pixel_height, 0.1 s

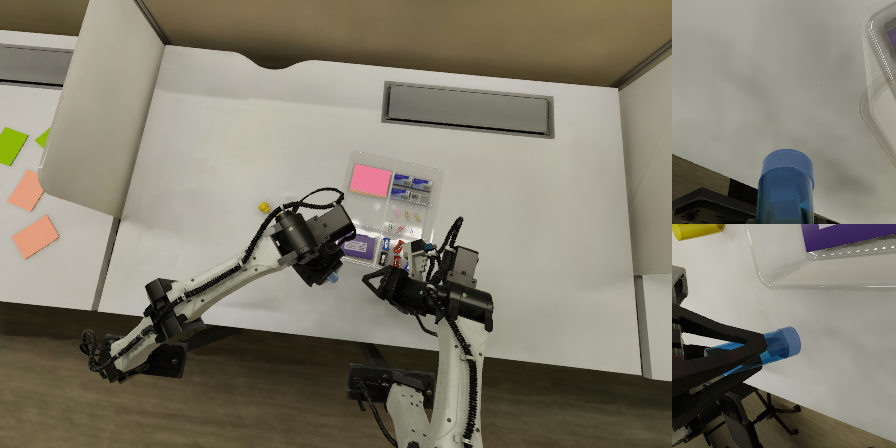R 85 727 24, -69 70 21, 61 71 -34, 58. L -15 780 50, 28 92 -29, 74 -1 68, 22. Camera 883, 0 98 21, 100 0 0

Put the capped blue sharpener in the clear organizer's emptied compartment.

R369260176543456481499 L325235179476481457494
